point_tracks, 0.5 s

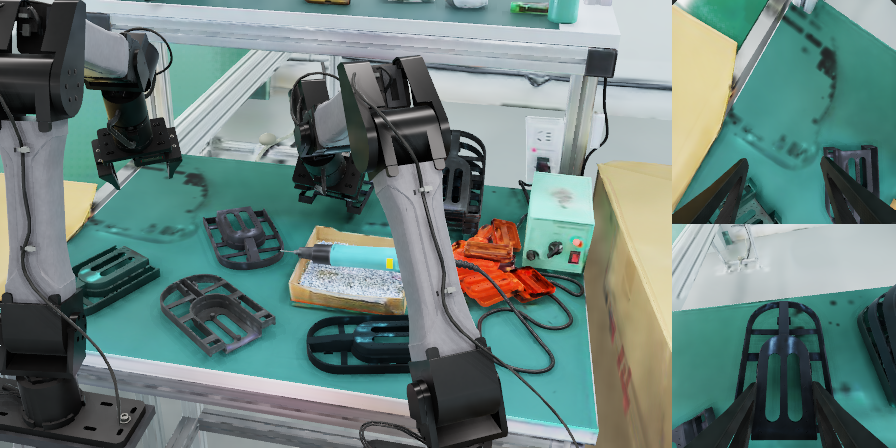R 1 -65 1311, 14 22 96, 96 22 -19, 58. L -306 -77 1266, -5 58 82, 95 -22 21, 80. Camera 664, 0 -87 -50
0: (325.3, 162.8, 1.195)
1: (313.8, 179.5, 1.318)
2: (359.5, 189.5, 1.303)
10: (130.6, 124.1, 1.169)
11: (174.3, 169.0, 1.277)
12: (111.2, 182.1, 1.256)

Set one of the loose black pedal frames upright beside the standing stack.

0: (337.6, 180.3, 1.218)
1: (334.6, 199.9, 1.340)
2: (372.3, 204.7, 1.323)
10: (130.0, 131.6, 1.169)
11: (168.2, 182.0, 1.275)
12: (103.8, 190.6, 1.248)
